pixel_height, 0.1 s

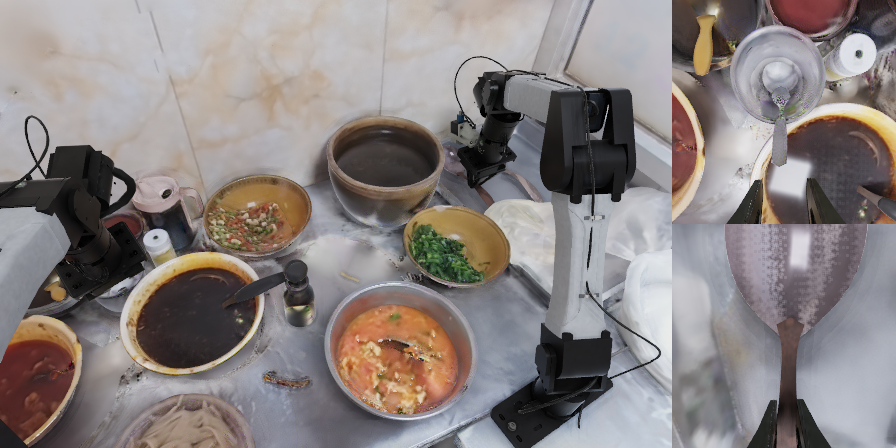R 299 667 731, -4 99 11, 91 -1 41, 15. L -327 559 401, -17 94 31, 78 -7 63, 32. Camera 710, 0 74 67, 100 0 0

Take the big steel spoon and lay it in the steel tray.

R473188029496501500485 L117278151500500500499
